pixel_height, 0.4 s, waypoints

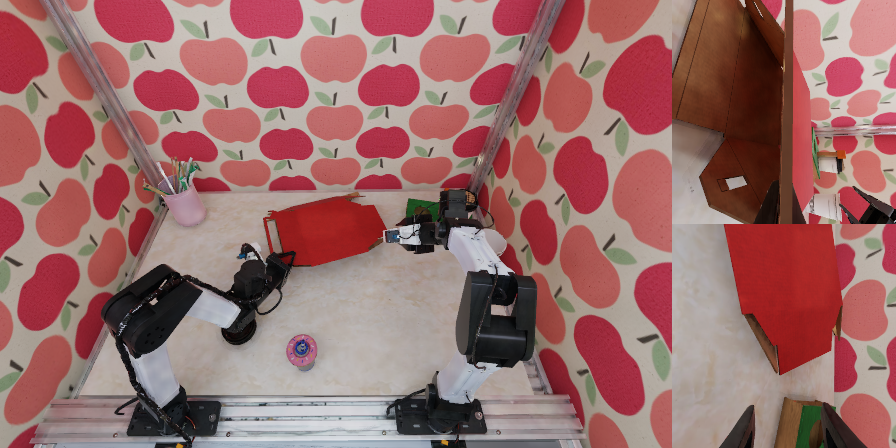R 169 708 561, -52 67 52, -5 -64 77, 45. L -142 763 530, 45 23 86, 32 -94 9, 3. Camera 861, -1 76 65, 100 2 0

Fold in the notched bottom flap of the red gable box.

R401234154501499500501 L288250116504506499497
